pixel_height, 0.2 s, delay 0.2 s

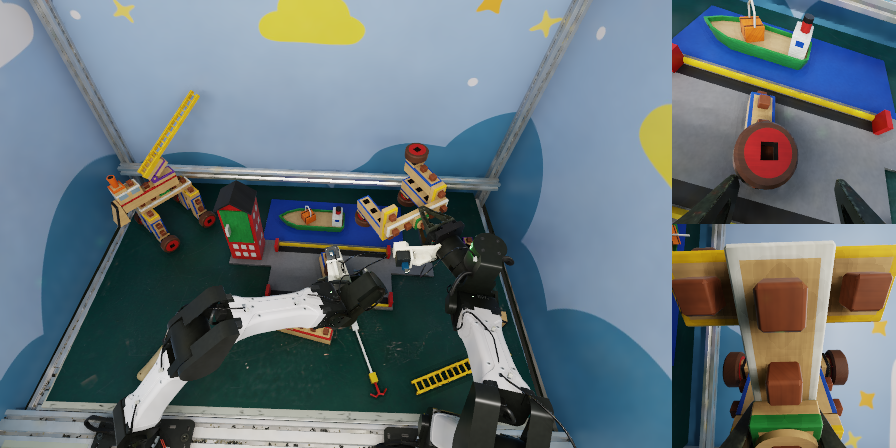R 210 603 511, -44 1 90, -7 -100 -2, 31. L 40 817 480, 0 57 82, 96 -22 15, 69. Camera 901, 3 78 62, 100 -3 0

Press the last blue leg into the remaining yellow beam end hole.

R423216297500500500469 L333280078495497519501
